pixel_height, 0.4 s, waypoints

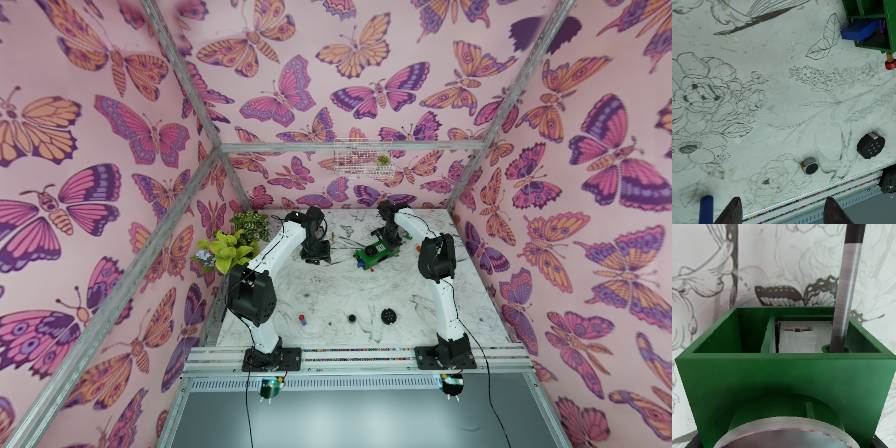R 236 831 567, 1 100 1, 50 0 -87, 72. L -49 714 413, 33 94 -4, 94 -33 -5, 46. Camera 889, 0 76 65, 100 0 0

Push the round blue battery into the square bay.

R386246058498499502460 L311284155453478507501
